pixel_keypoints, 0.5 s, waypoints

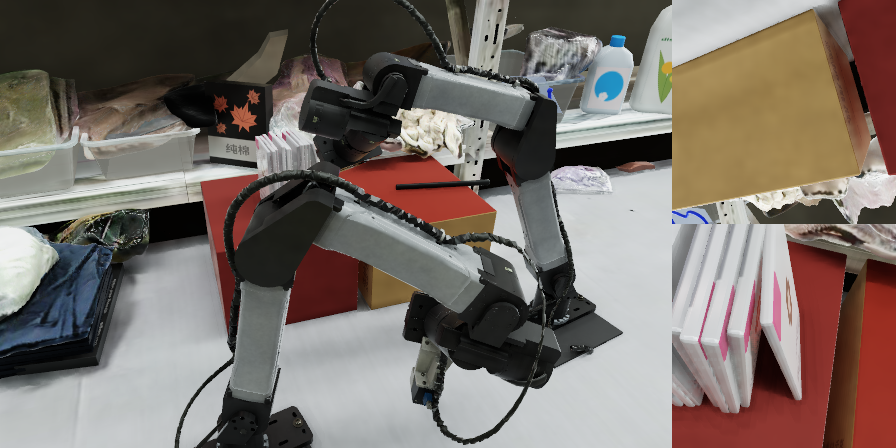R -7 -112 921, -33 16 93, 86 -35 36, 13. L 137 130 789, -9 -4 100, -97 -24 -9, 44. Camera 687, 0 -86 -52

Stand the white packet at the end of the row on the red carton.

R522372502491406504505398501 L616658500569622500612637500
